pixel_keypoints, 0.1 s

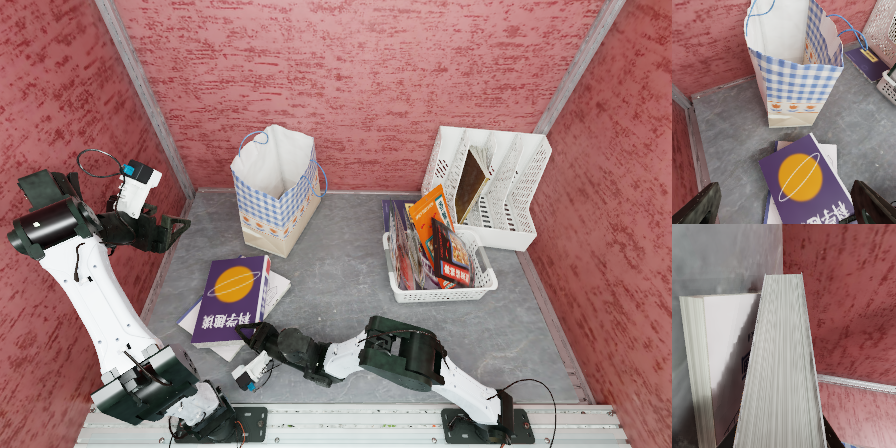R -237 275 849, -90 -23 37, -15 -62 -77, 36. L -337 -13 662, 34 -19 92, 90 33 -27, 85. Camera 885, 2 -64 -77

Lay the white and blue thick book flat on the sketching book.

R449693523414671510411666544 L275509500352502501314478499
